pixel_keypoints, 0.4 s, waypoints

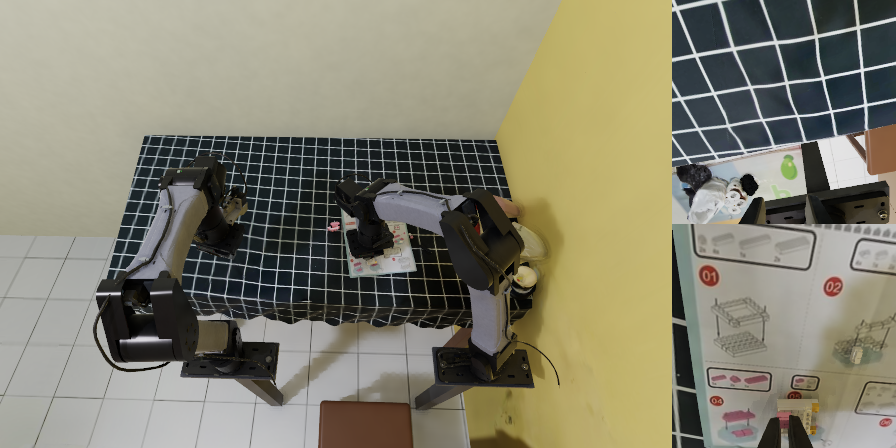R 82 80 952, 2 53 85, 97 -20 10, 6. L -244 64 834, 1 53 85, 96 24 -16, 25. Camera 879, -1 -52 -85

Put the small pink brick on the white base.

R535511506528545507535543506 L376500500402548499381538501
